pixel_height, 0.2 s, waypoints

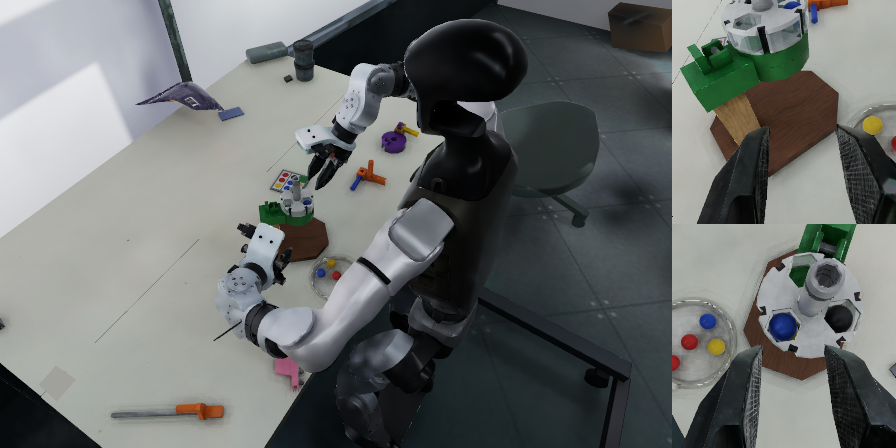R -41 639 641, -51 82 -28, -48 0 88, 27. L -103 686 514, 31 41 86, 90 16 -40, 31. Camera 825, 0 77 64, 100 0 0

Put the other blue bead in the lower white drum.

R323168192498500502499 L287248129489509506499
